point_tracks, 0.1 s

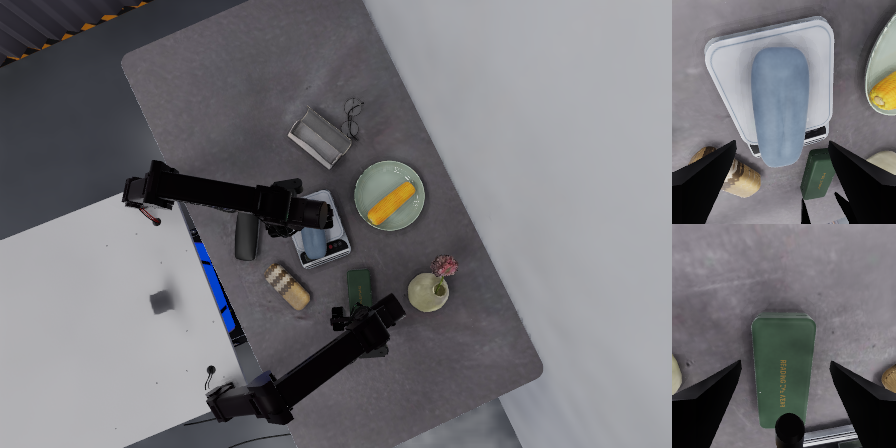R 70 243 1076, -2 8 100, -100 8 -2, 88. L -75 7 1031, 21 21 96, 97 -16 -17, 87. Camera 1147, 1 -7 -100
0: (365.6, 319.7, 0.957)
1: (381.0, 310.7, 1.078)
2: (342.0, 314.2, 1.075)
10: (293.4, 216.4, 0.916)
11: (327.2, 223.3, 1.022)
12: (288.2, 229.9, 1.040)

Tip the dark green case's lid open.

0: (365.8, 318.4, 0.973)
1: (381.1, 309.5, 1.094)
2: (342.6, 312.9, 1.092)
10: (293.3, 216.3, 0.916)
11: (327.2, 223.3, 1.022)
12: (288.0, 229.9, 1.040)
